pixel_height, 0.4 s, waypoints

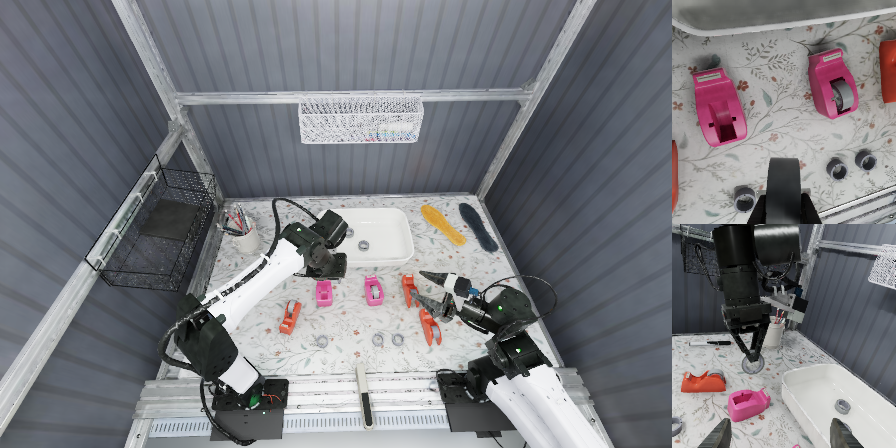R 194 607 306, -87 -2 50, 49 -19 85, 56. L -13 689 380, 27 94 19, 95 -24 -17, 19. Camera 886, -1 77 63, 100 1 0

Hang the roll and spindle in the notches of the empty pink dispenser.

R425292245452514489501 L320284110473482493481
